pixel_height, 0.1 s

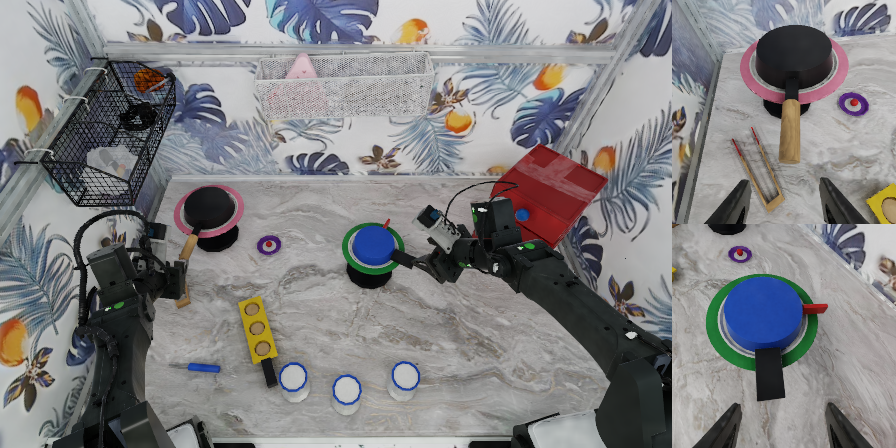R 192 692 478, -55 67 50, 59 -11 80, 62. L -336 703 455, 5 56 83, 99 5 -10, 52. Camera 874, 0 78 62, 100 -1 0

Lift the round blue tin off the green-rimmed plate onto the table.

R426257177494496498499 L173263171500500500501
